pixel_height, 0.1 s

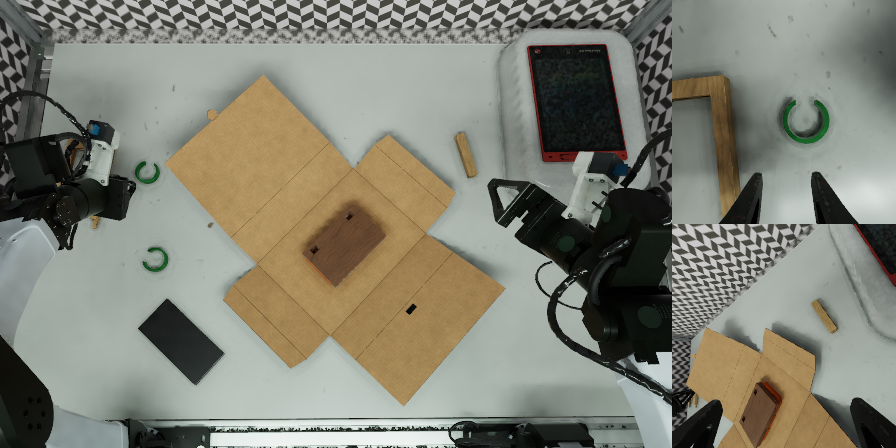R 256 650 202, -31 62 72, 77 61 -19, 91. L -365 803 273, 9 87 48, 98 1 -19, 33. Camera 851, 1 97 25, 100 -1 0

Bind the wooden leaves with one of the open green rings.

R516199201500500500501 L121177059504501498499
